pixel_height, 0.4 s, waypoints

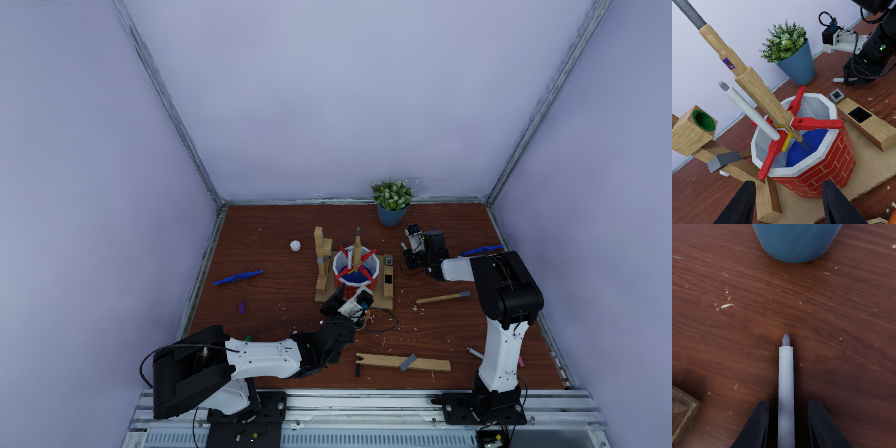R 248 882 582, -24 70 68, 95 1 32, 31. L 19 734 356, 29 23 93, 77 52 -37, 50. Camera 895, -2 77 64, 100 3 0

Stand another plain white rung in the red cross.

R409253012498499500499 L349292161500500500501
